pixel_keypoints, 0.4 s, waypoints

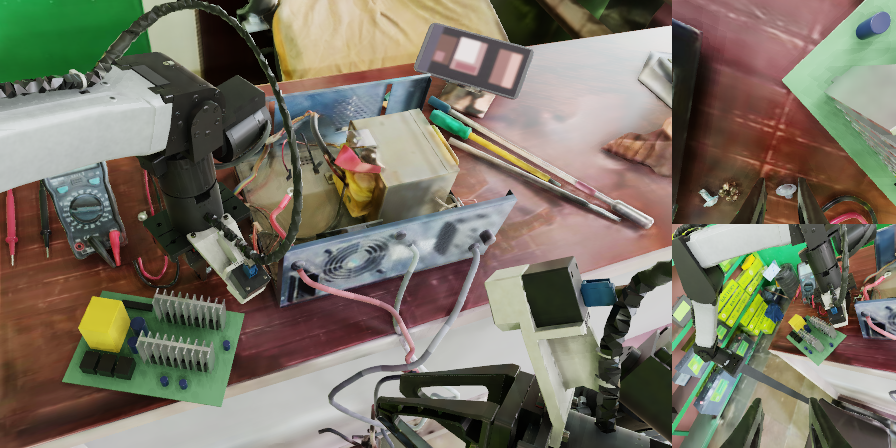R 46 115 342, -86 -20 47, 50 -16 85, 34. L -153 51 641, -2 68 74, -75 48 -45, 25. Camera 573, 12 -59 -80

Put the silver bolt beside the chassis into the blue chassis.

R772871501550795495586736506 L357462509360578510387553507
